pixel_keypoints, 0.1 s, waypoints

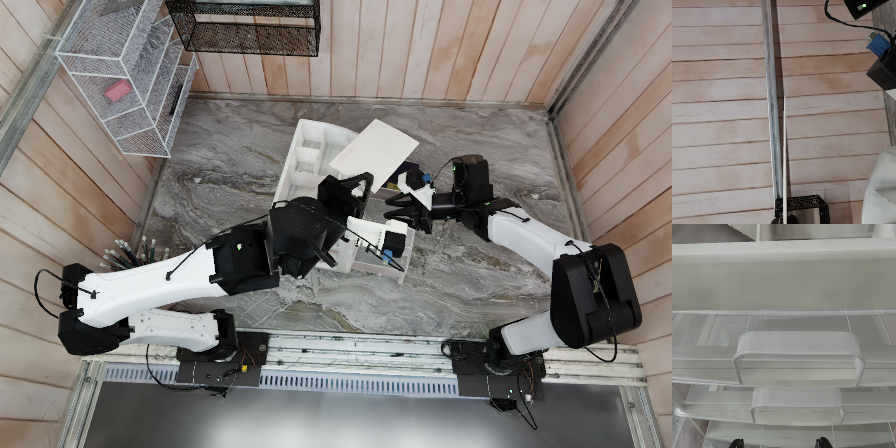R 120 -33 889, -92 3 38, 17 -85 50, 32. L 49 -70 650, 59 -65 47, -7 54 84, 1. Camera 934, 0 -47 -88

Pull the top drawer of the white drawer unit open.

R585465511530479515533454509 L485508500529440497531430503
